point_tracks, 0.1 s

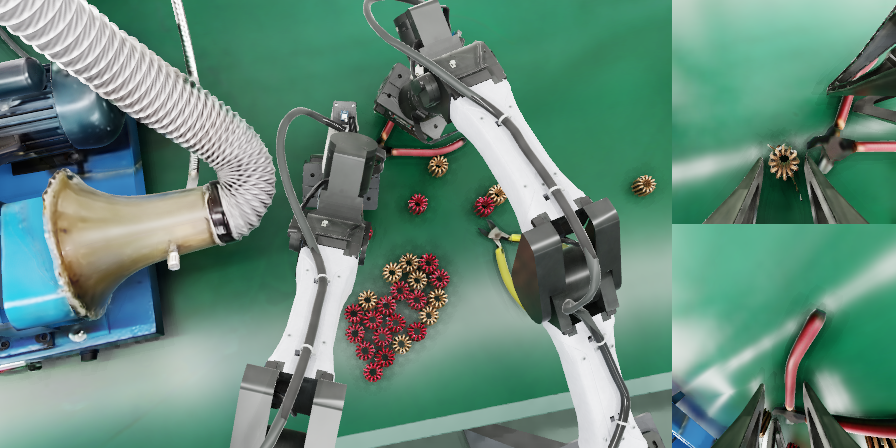R 82 -158 1050, -29 6 95, 84 50 23, 37. L 7 -89 1037, 2 -47 88, 100 4 0, 40. Camera 1012, 0 -21 -98
0: (426.8, 96.3, 0.936)
1: (376.3, 104.4, 1.044)
2: (408.7, 125.3, 1.057)
10: (339.6, 198.1, 0.931)
11: (361.7, 162.3, 1.037)
12: (319.9, 160.8, 1.037)

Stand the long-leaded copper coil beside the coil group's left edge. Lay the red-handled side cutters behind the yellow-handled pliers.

0: (430.1, 96.6, 0.942)
1: (379.9, 106.1, 1.051)
2: (412.3, 127.0, 1.063)
10: (339.4, 193.0, 0.926)
11: (362.3, 156.4, 1.031)
12: (319.7, 155.1, 1.031)
